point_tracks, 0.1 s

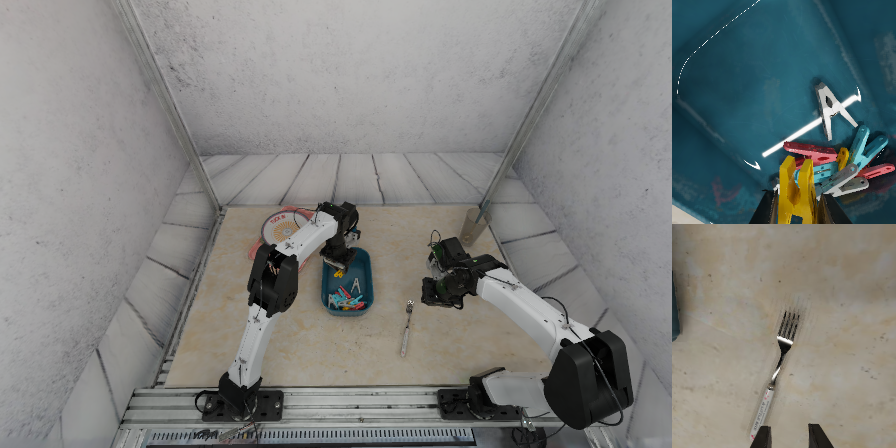R 265 218 813, -20 50 85, 98 14 15, 22. L 18 147 922, 15 72 68, 82 30 -49, 21. Camera 879, -1 -67 -74
0: (450.4, 286.8, 0.712)
1: (421.2, 299.0, 0.810)
2: (434.7, 300.4, 0.816)
10: (336.2, 244.5, 0.840)
11: (346.9, 271.4, 0.912)
12: (336.5, 266.7, 0.932)

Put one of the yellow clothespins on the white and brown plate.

0: (450.4, 286.9, 0.712)
1: (421.2, 299.1, 0.810)
2: (434.8, 300.5, 0.816)
10: (334.4, 240.3, 0.822)
11: (344.5, 266.5, 0.899)
12: (336.8, 262.9, 0.914)
